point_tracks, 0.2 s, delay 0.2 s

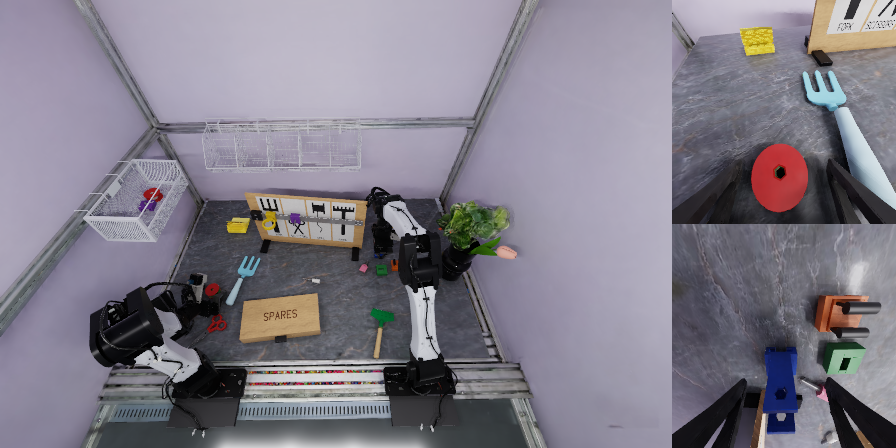R 170 94 1004, 1 65 76, 1 76 -65, 78. L -443 241 929, 24 -33 91, 96 21 -18, 84. Camera 886, -1 -63 -77
0: (384.0, 228.6, 0.913)
1: (378.3, 238.0, 1.036)
2: (381.2, 258.8, 0.973)
10: (187.7, 312.4, 0.820)
11: (225.9, 294.7, 0.920)
12: (200.6, 287.3, 0.938)

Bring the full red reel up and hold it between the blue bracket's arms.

0: (383.5, 231.8, 0.930)
1: (377.9, 240.4, 1.053)
2: (380.6, 261.0, 0.991)
10: (187.8, 313.0, 0.822)
11: (223.7, 294.5, 0.924)
12: (201.8, 288.7, 0.939)
